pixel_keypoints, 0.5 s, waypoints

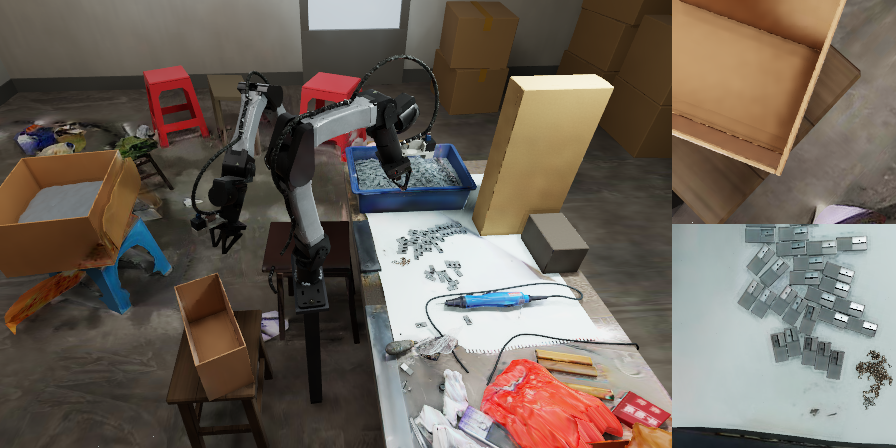R 173 -114 1116, 35 66 66, 23 62 -75, 44. L -338 67 1218, -32 92 23, -74 -39 54, 44. Camera 1091, 0 -77 -64

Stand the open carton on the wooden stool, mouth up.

R552385500560427503569448497 L376518468357555486363580474
